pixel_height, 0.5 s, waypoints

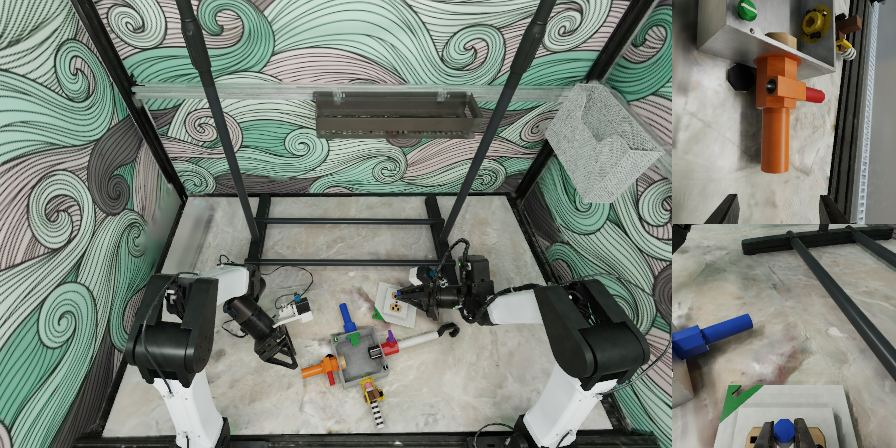R 176 775 395, -90 38 24, 26 0 97, 9. L -95 787 242, 64 62 -45, 21 -70 -68, 45. Camera 844, 1 78 63, 100 -1 0

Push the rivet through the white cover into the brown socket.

R402297058500500500491 L292358057500500500499
